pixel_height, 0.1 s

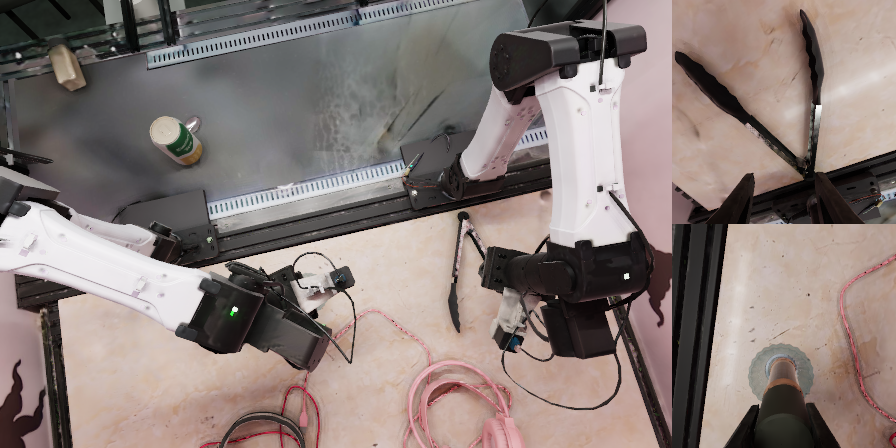R -52 647 -18, 31 94 13, 39 0 -92, 33. L 280 640 15, -1 100 0, -97 -1 23, 44. Camera 761, 0 99 16, 100 0 0

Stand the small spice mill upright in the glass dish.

R306294105500500501495 L497276121500500500501
